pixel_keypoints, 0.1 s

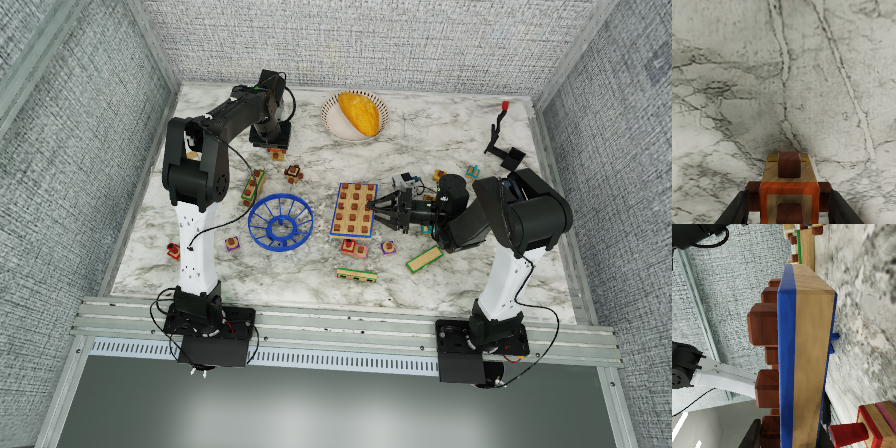R 87 -36 879, -98 -7 16, 9 58 81, 27. L -167 -221 1028, 2 17 98, 99 10 -4, 45. Camera 865, 0 -46 -89

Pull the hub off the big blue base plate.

R587483500536473512536481488 L432354500453384500428380500
